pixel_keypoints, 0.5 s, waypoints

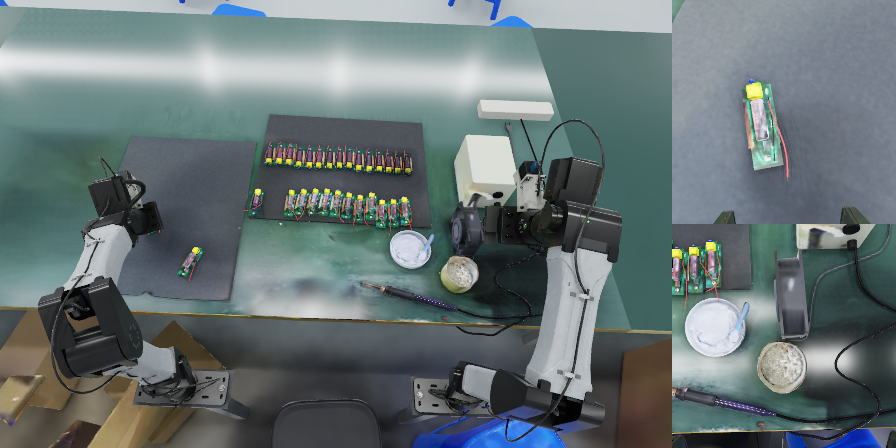R 335 5 770, 0 1 100, 100 5 0, 92. L -472 -16 981, -22 -11 97, 95 -26 18, 51. Camera 981, 2 -49 -87

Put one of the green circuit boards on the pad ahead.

L299504558320489550295503548
